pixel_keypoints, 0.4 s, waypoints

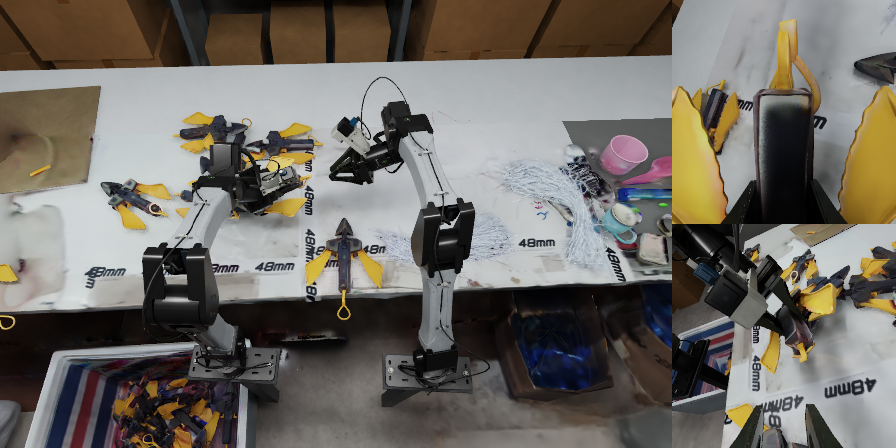R -3 -123 920, -90 28 34, 8 -66 74, 30. L -150 -90 983, 50 -9 86, 31 95 -9, 35. Camera 969, 1 -49 -87

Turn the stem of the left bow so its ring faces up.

R544397502497430502497415497 L409451486445455486444444482
